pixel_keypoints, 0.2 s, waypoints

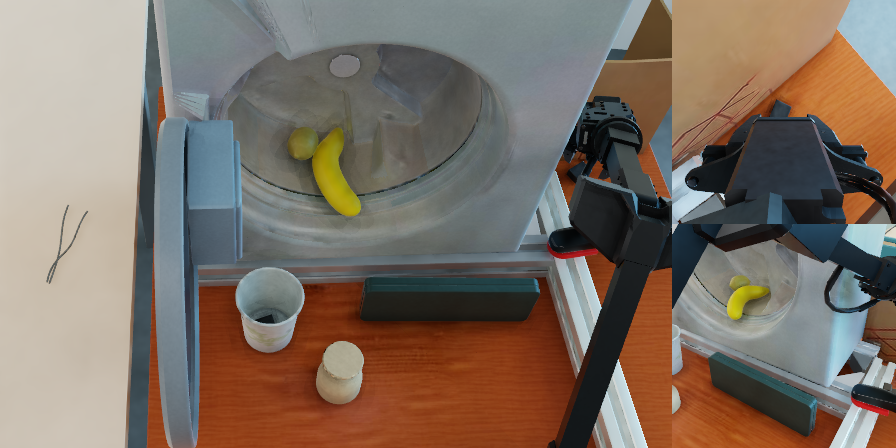R 316 -80 1065, 15 21 97, 84 48 -24, 39. Camera 842, 9 -58 -81

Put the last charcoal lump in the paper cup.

R764356504731386503770415504
